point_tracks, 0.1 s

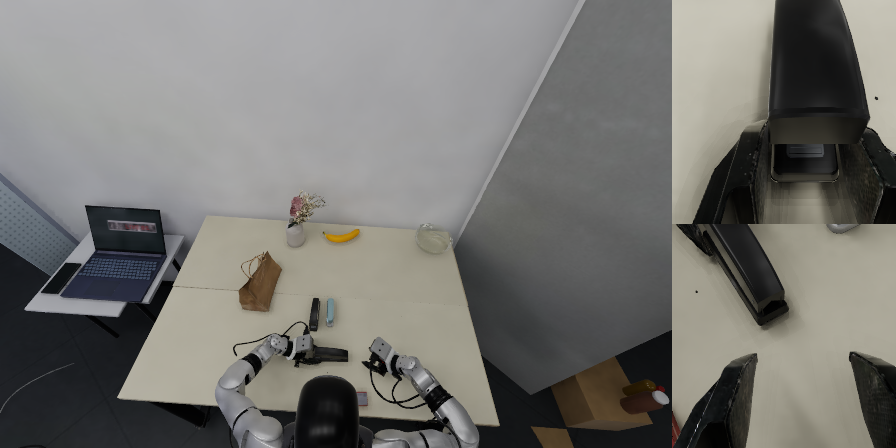R 105 433 948, -68 12 73, 53 -61 59, 46. L -61 455 994, 84 39 39, 0 71 -71, 32. Camera 1057, 2 -68 -74
0: (398.5, 364.4, 0.861)
1: (363.3, 364.8, 0.928)
2: (372.5, 347.2, 0.967)
10: (286.9, 348.2, 0.947)
11: (318.0, 363.8, 0.975)
12: (318.7, 348.4, 1.012)

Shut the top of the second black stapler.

0: (411.3, 365.8, 0.849)
1: (374.9, 363.3, 0.921)
2: (385.1, 346.5, 0.958)
10: (292.7, 347.1, 0.942)
11: (324.5, 354.3, 0.988)
12: (324.2, 348.4, 1.002)
